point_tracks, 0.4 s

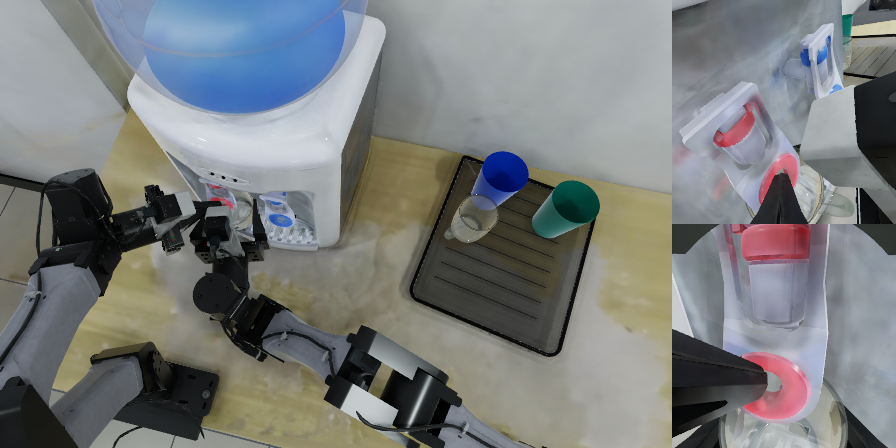R -176 -27 755, -5 -93 36, 100 -5 2, 72. L -195 -28 700, 86 -31 40, 34 94 -2, 0. Camera 806, 0 -35 -94
0: (230.5, 276.3, 0.711)
1: (205.7, 209.2, 0.754)
2: (260.1, 206.6, 0.756)
10: (133.4, 229.7, 0.652)
11: (215.0, 212.0, 0.699)
12: (210.7, 200.2, 0.700)

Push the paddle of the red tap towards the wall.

0: (230.5, 276.4, 0.711)
1: (211.5, 209.0, 0.754)
2: (254.1, 206.9, 0.755)
10: (137.3, 216.5, 0.652)
11: (217.4, 196.9, 0.702)
12: (212.7, 185.1, 0.701)
